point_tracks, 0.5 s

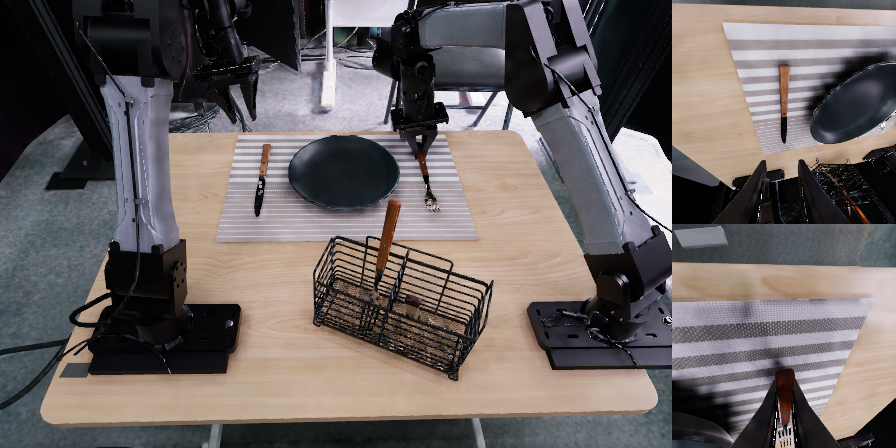R 171 -146 848, 16 71 68, 99 -13 -11, 15. L -166 -195 744, 17 81 56, 99 -12 -12, 34. Camera 552, 1 -67 -75
0: (418.2, 98.1, 0.766)
1: (411.4, 153.6, 0.850)
2: (428.5, 151.1, 0.846)
10: (221.1, 44.0, 0.677)
11: (257.3, 112.5, 0.741)
12: (228.4, 117.1, 0.747)

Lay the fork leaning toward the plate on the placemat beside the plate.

0: (419.0, 95.7, 0.762)
1: (407.9, 152.3, 0.847)
2: (434.7, 148.3, 0.841)
10: (221.1, 43.8, 0.677)
11: (257.3, 112.4, 0.741)
12: (228.5, 117.0, 0.747)
